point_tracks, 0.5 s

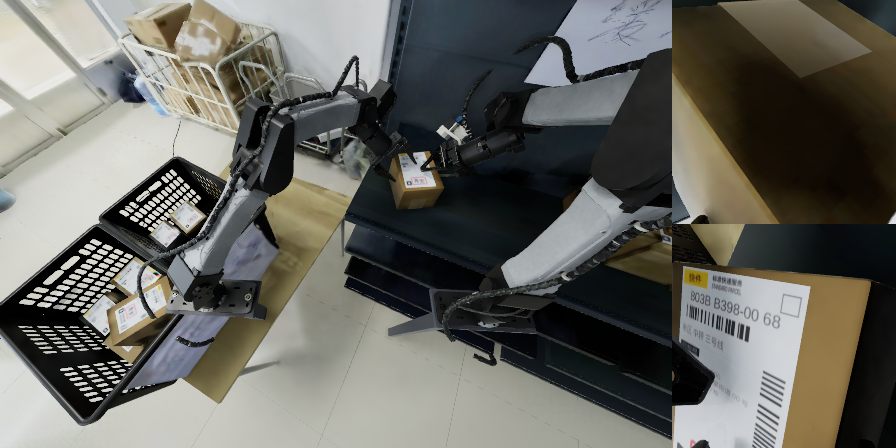R 263 -147 604, -62 22 76, 79 10 61, 64. L 189 -153 617, 72 56 41, 70 -58 -42, 69. Camera 552, -3 -48 -88
0: (479.7, 150.1, 0.513)
1: (423.2, 167.0, 0.578)
2: (438.9, 174.5, 0.629)
10: (375.4, 139.3, 0.567)
11: (416.2, 158.7, 0.598)
12: (390.2, 180.4, 0.636)

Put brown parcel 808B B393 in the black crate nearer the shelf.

0: (475.8, 151.1, 0.505)
1: (418.2, 166.4, 0.562)
2: (432.4, 174.9, 0.618)
10: (382.4, 135.5, 0.555)
11: (426.3, 153.0, 0.577)
12: (399.7, 176.1, 0.622)
